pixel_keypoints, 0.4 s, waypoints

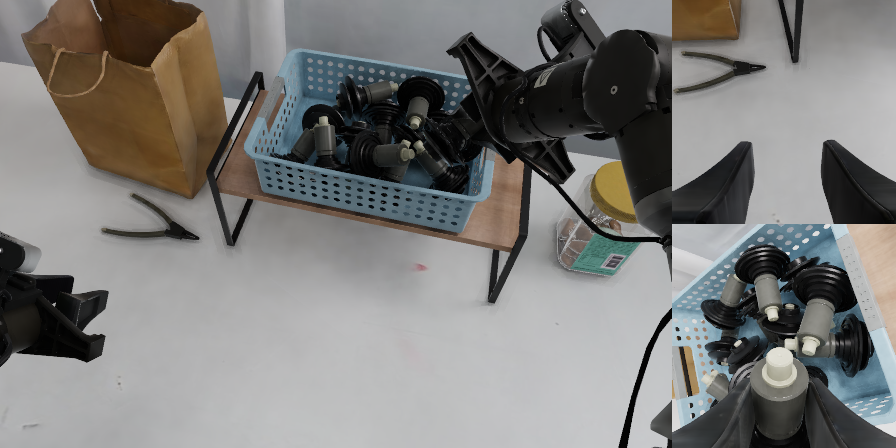R 143 -108 572, -28 -7 96, 66 71 24, 26. L -267 73 571, 28 -14 95, 92 33 -22, 37. Camera 729, 0 -57 -82

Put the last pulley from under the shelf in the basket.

R684355630616376613627396599 L144661500269621499221590501
